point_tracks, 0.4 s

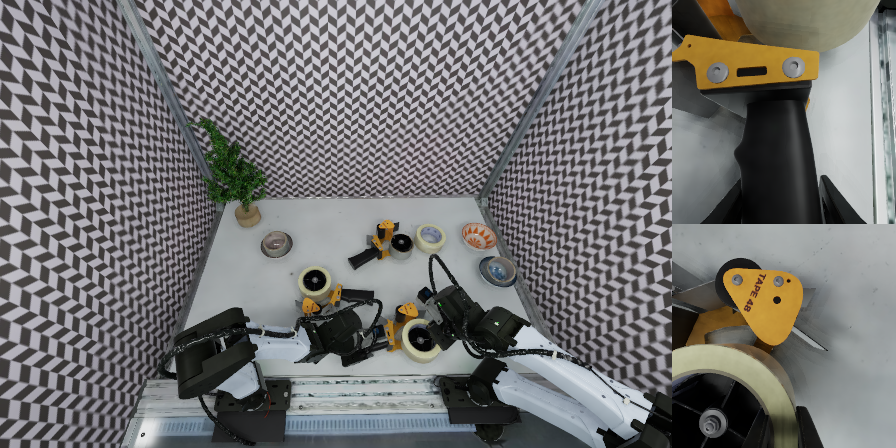R 275 293 784, -21 33 92, 81 -47 35, 19. L 92 360 806, 68 38 63, 16 77 -62, 47. Camera 881, -1 -63 -78
0: (458.7, 327.7, 0.673)
1: (427.8, 331.0, 0.777)
2: (437.1, 322.8, 0.791)
10: (340.0, 342.5, 0.730)
11: (370.0, 359.0, 0.785)
12: (364.8, 335.1, 0.827)

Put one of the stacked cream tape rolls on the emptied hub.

0: (458.5, 327.8, 0.671)
1: (426.4, 333.5, 0.772)
2: (439.1, 322.0, 0.791)
10: (340.0, 342.5, 0.730)
11: (369.6, 357.1, 0.788)
12: (365.2, 336.8, 0.823)
